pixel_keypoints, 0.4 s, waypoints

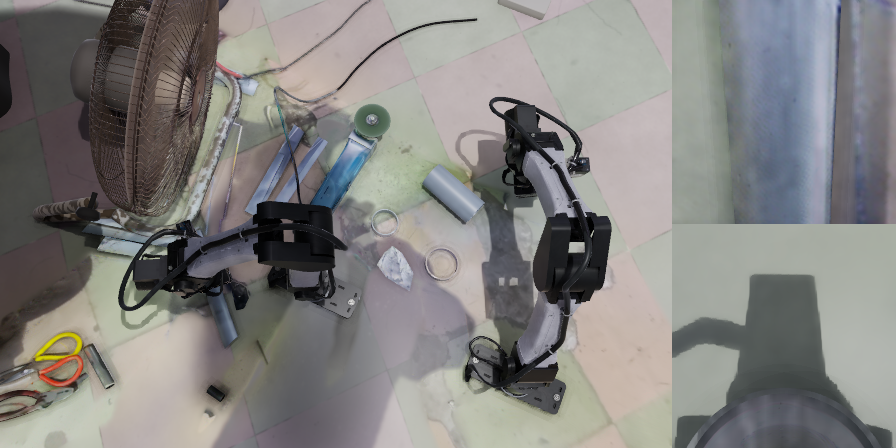R 438 -98 1275, 45 16 88, 1 98 -18, 54. L -274 113 1239, -5 13 99, 93 -36 9, 59. Camera 1258, 0 -29 -96

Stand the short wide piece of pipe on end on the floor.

R670414546707398504715441500 L362575500389570500357588500
